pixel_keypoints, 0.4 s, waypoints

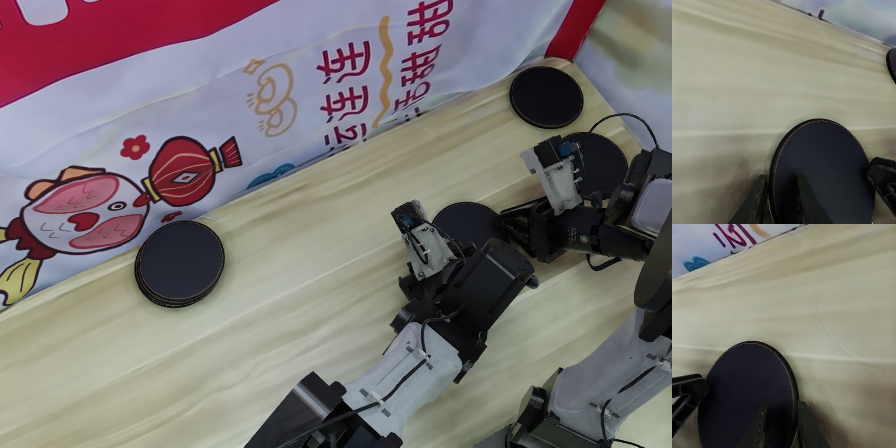R 228 -6 876, -69 -12 72, 71 -33 63, 21. L 136 34 858, 2 -44 90, 85 -47 -25, 22. Camera 817, 0 -40 -92

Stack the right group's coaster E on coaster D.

R742512466646506469662494467 L615612436624524441595545445
